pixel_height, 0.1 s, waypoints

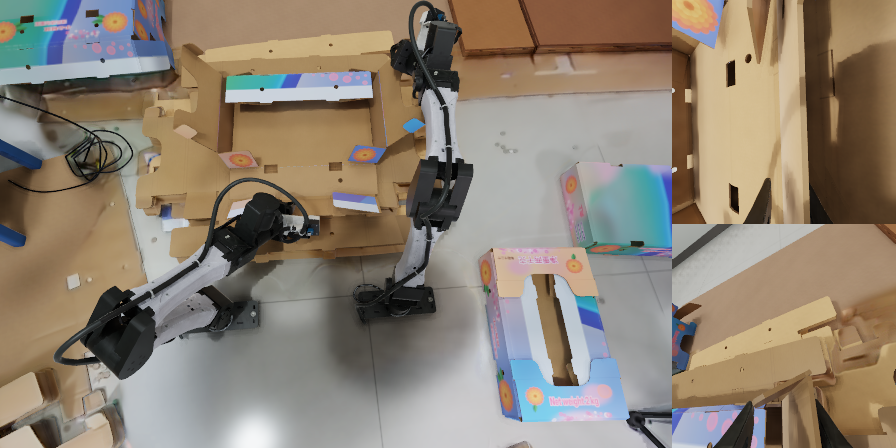R 185 728 749, -26 47 84, 90 44 3, 39. L -84 889 386, 44 62 65, 1 72 -69, 18. Camera 1017, 3 93 36, 100 -3 0

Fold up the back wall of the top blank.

R400055291499497500499 L293209127501501501482
